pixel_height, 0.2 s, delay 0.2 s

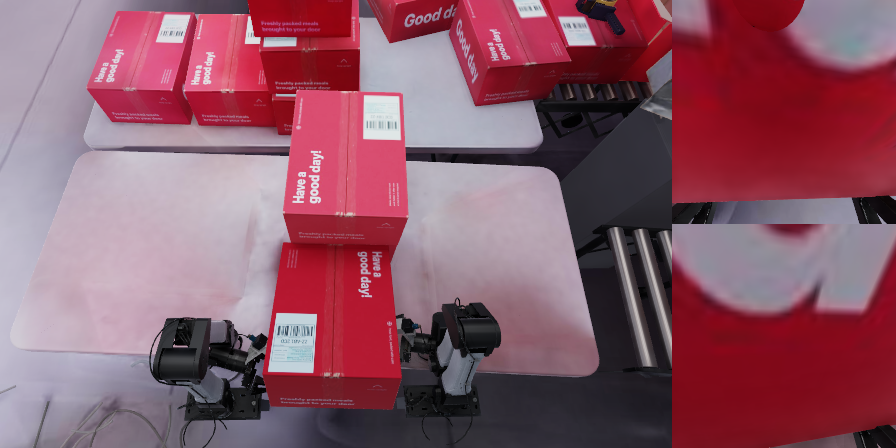R 139 1201 191, -97 18 17, 21 26 94, 94. L -150 1170 91, 95 21 -24, -9 -54 -83, 94. Camera 1248, 1 91 42, 100 -1 0

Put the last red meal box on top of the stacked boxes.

R380335068508494507501 L281352091506478490501
